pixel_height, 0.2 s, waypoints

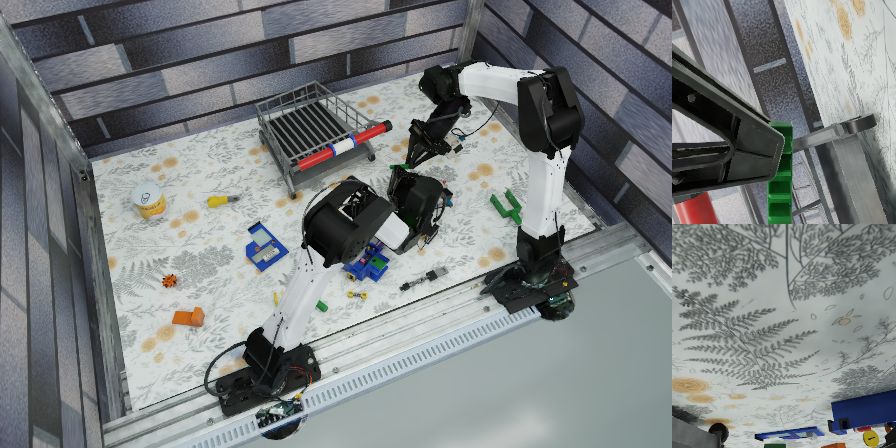R 182 864 815, -48 84 -27, 40 -6 -92, 12. L 145 861 787, -15 14 98, -28 94 -18, 10. Camera 955, 0 81 59, 100 0 0

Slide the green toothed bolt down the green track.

R411162091501500501495 L397171094500500500513
